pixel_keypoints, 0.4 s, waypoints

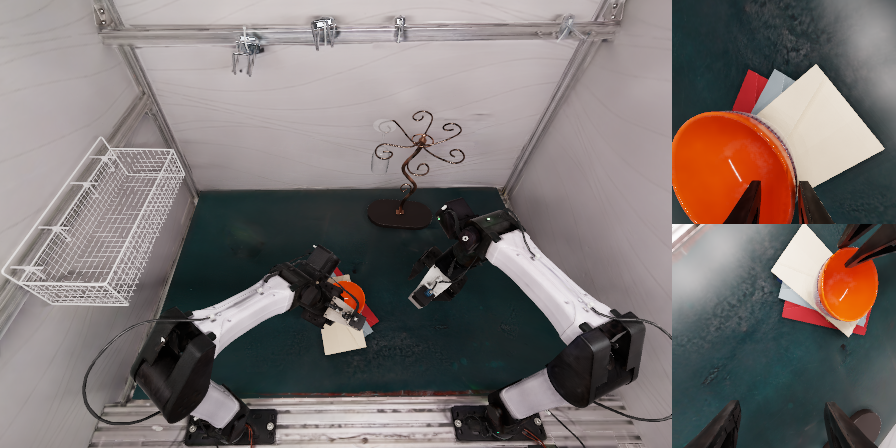R 203 147 776, -41 58 71, -68 -71 18, 60. L 0 226 837, 40 49 77, -48 83 -28, 24. Camera 883, -1 -64 -77

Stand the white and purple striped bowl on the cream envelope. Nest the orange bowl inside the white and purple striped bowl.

R619555500599614499572572501 L466598421483641424494612432
